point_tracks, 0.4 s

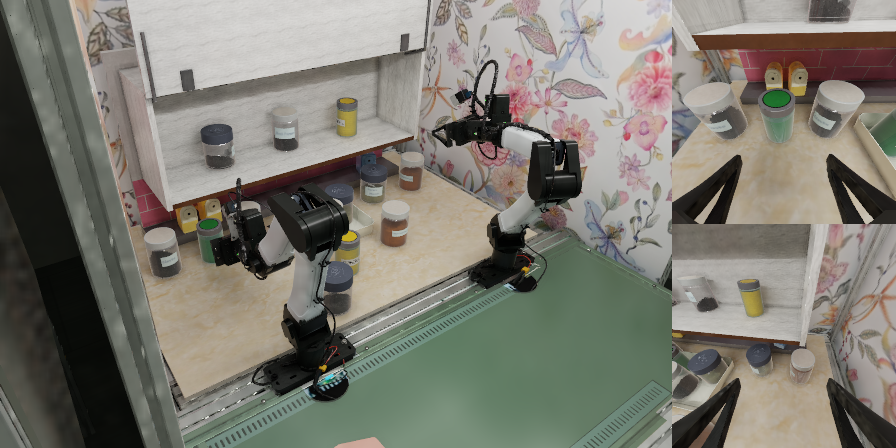R 320 -278 1512, -64 -17 75, 75 -35 56, 85. L -269 43 1308, -52 -14 84, 83 -29 47, 87. Camera 866, 0 -84 -54
0: (479.5, 131.0, 1.422)
1: (433.3, 134.1, 1.482)
2: (455.7, 125.2, 1.541)
10: (248.4, 249.5, 1.207)
11: (249.7, 234.6, 1.333)
12: (210.6, 247.7, 1.283)

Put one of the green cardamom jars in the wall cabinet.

0: (479.5, 131.0, 1.422)
1: (433.3, 134.2, 1.482)
2: (455.7, 125.3, 1.542)
10: (245.8, 255.3, 1.204)
11: (247.7, 239.8, 1.330)
12: (208.5, 252.8, 1.281)
